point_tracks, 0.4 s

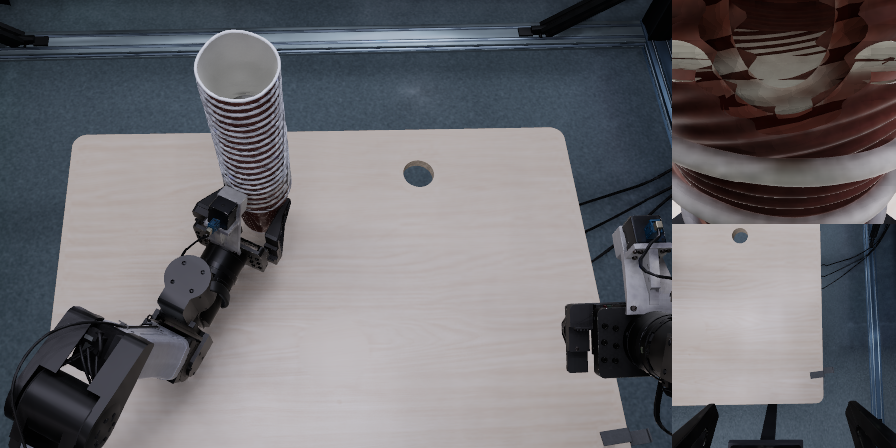R 287 106 835, -6 -1 100, 100 -3 6, 95. L -106 -39 1124, 43 -83 35, 90 40 -17, 78. Camera 1091, 4 -46 -89
0: (669.1, 346.4, 0.715)
1: (559.9, 329.2, 0.831)
2: (668.6, 325.3, 0.838)
10: (217.8, 269.6, 1.082)
11: (290.9, 210.0, 1.116)
12: (228.5, 182.5, 1.132)

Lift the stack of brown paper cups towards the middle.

10: (235.9, 280.2, 1.093)
11: (310.8, 226.1, 1.131)
12: (251.6, 196.1, 1.149)
